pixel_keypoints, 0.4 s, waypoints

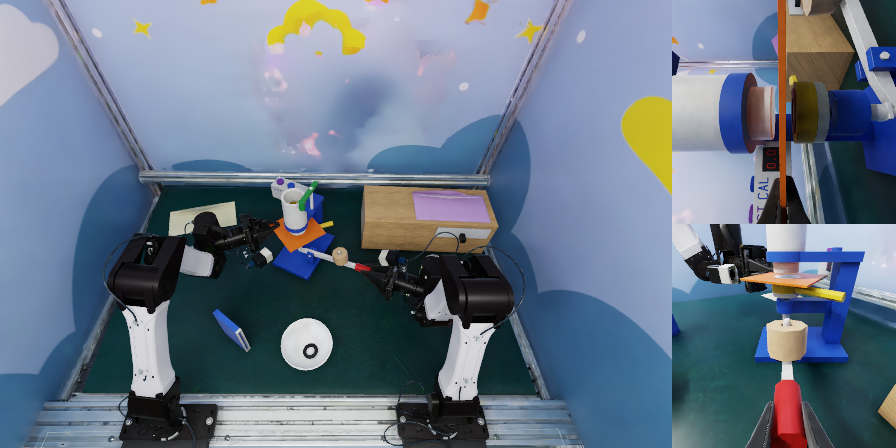R 85 128 917, -90 -28 34, 44 -69 58, 20. L -171 5 941, 92 -29 27, -2 64 77, 3. Camera 880, 2 -63 -77

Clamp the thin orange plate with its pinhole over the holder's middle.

R568596522526583535530571528 L398521499441504495440500502
